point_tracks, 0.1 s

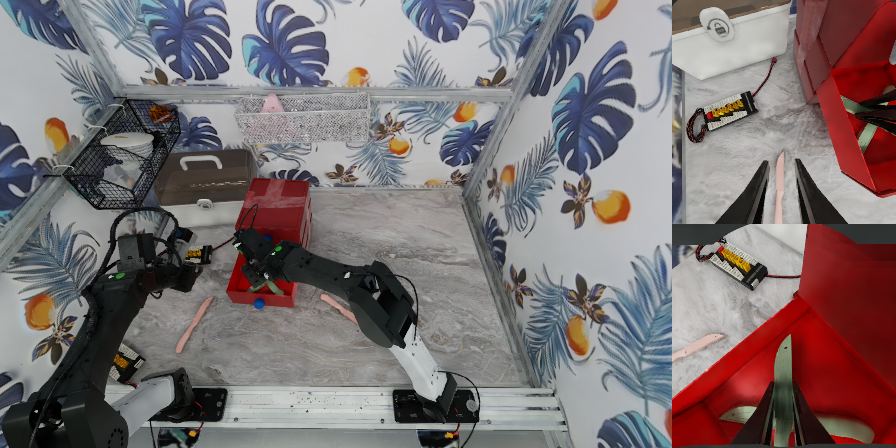R -224 126 869, -42 18 89, 71 -54 45, 18. L -375 120 807, 17 0 98, 96 21 -17, 29. Camera 872, 0 -63 -78
0: (266.9, 265.8, 0.762)
1: (252.2, 272.3, 0.861)
2: (263.2, 264.2, 0.878)
10: (161.1, 277.2, 0.689)
11: (202.8, 271.6, 0.803)
12: (186.3, 267.1, 0.811)

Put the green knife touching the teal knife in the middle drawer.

0: (269.3, 267.2, 0.771)
1: (257.8, 272.3, 0.873)
2: (263.5, 268.1, 0.882)
10: (161.1, 277.2, 0.689)
11: (203.0, 271.7, 0.803)
12: (186.2, 267.1, 0.811)
